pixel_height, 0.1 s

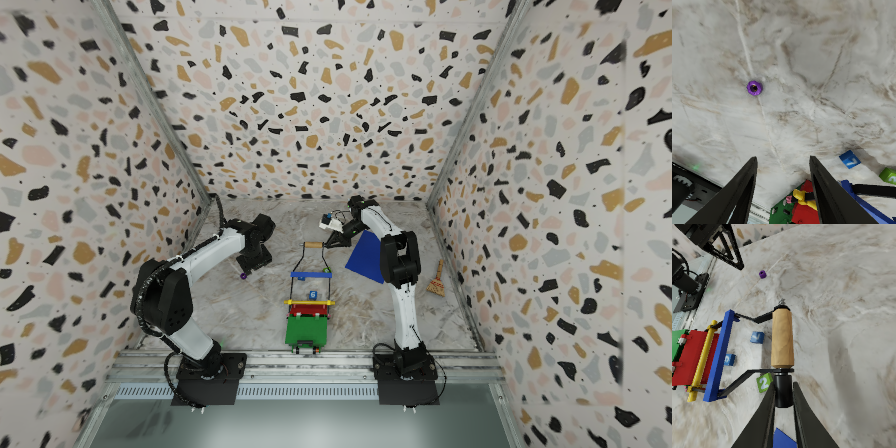R -1 766 537, -73 66 -17, 0 26 97, 18. L -258 767 427, -11 99 10, 78 2 63, 53. Camera 872, 3 76 64, 100 -4 0

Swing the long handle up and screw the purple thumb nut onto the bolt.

R329245106500500500482 L251268086495493493499
